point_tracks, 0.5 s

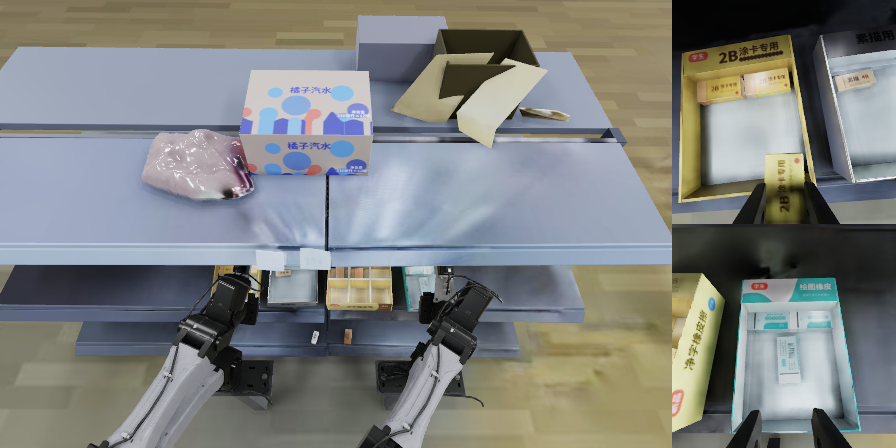R 243 180 932, -1 -21 98, 100 1 1, 34. L -230 186 937, 1 -11 99, 99 13 1, 26. Camera 971, 1 -54 -84
0: (447.5, 317.5, 0.814)
1: (422.2, 295.7, 0.932)
2: (443.9, 295.8, 0.932)
10: (230.8, 314.4, 0.818)
11: (253.6, 298.9, 0.937)
12: (235.5, 296.5, 0.937)

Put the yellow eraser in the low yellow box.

0: (447.5, 317.6, 0.815)
1: (422.2, 295.7, 0.932)
2: (443.9, 295.9, 0.932)
10: (222.2, 305.9, 0.833)
11: (240.2, 283.9, 0.949)
12: (232.3, 283.7, 0.949)
